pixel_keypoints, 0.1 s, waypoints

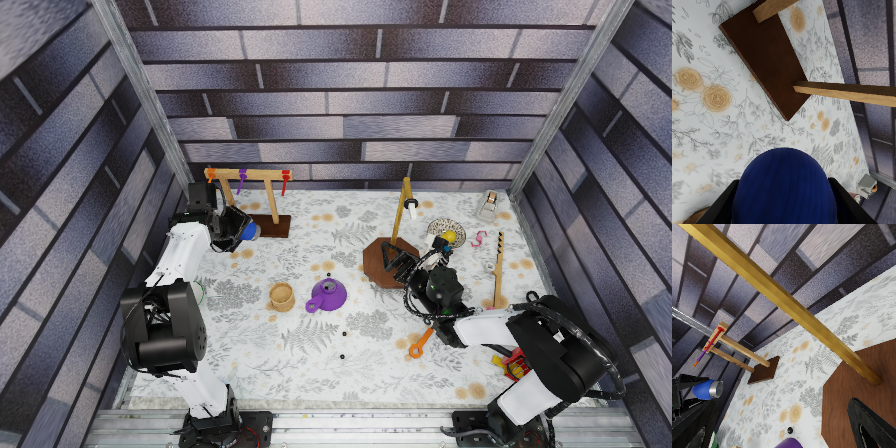R 154 69 879, -44 -64 63, 62 29 73, 94. L -253 15 928, 24 4 97, 50 -86 -9, 60. Camera 893, 0 -63 -78

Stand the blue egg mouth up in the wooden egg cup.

R574584481537522447545540466 L401491475436475463434497465
